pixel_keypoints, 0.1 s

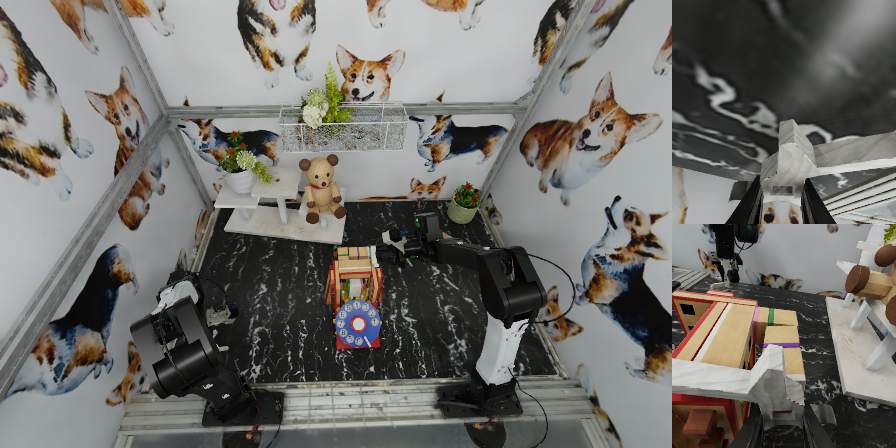R 120 93 900, -97 15 20, -3 -85 52, 26. L -401 334 835, -22 74 63, 54 63 -56, 26. Camera 884, 0 -65 -76

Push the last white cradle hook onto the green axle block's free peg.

R576536500539548508537539493 L360622484368656505367648487
